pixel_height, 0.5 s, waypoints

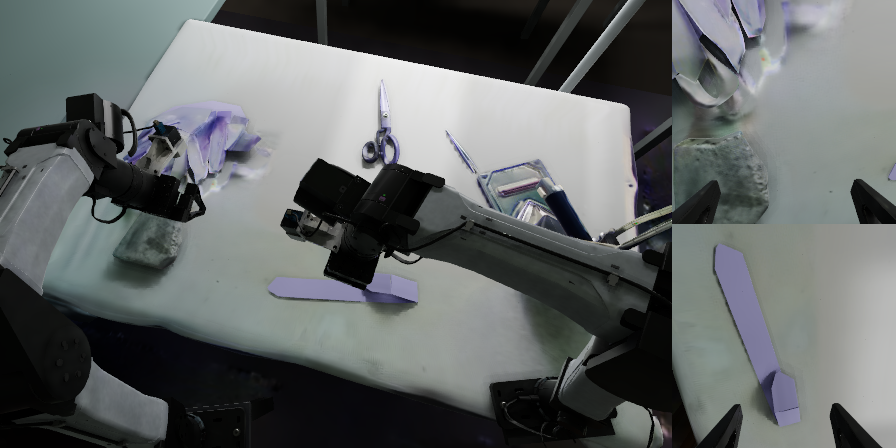R 22 577 184, -14 99 9, 33 -4 94, 65. L -288 597 290, 19 96 18, 95 -14 -29, 94. Camera 701, 0 92 39, 100 0 0

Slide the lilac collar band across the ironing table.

R316268096496478497499 L156204094482483515501
